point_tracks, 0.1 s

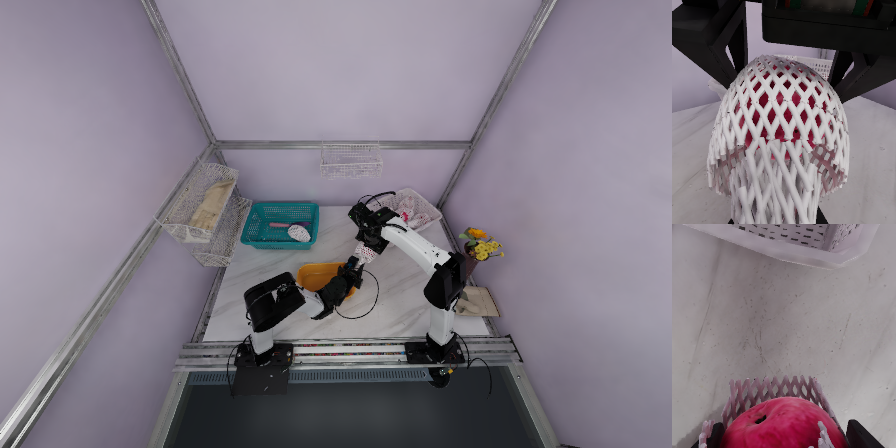R 147 80 856, 14 33 93, 78 54 -31, 70. L 96 154 840, 56 -59 58, 83 42 -36, 29. Camera 891, 0 -64 -77
0: (372.5, 235.3, 0.744)
1: (362.9, 237.4, 0.870)
2: (381.4, 249.8, 0.842)
10: (343.9, 285.2, 0.770)
11: (365.3, 265.5, 0.831)
12: (354.6, 259.5, 0.849)

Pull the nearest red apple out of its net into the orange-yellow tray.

0: (376.7, 227.1, 0.763)
1: (369.2, 229.4, 0.888)
2: (385.2, 239.9, 0.863)
10: (343.6, 285.8, 0.770)
11: (364.1, 265.8, 0.834)
12: (355.2, 260.7, 0.848)
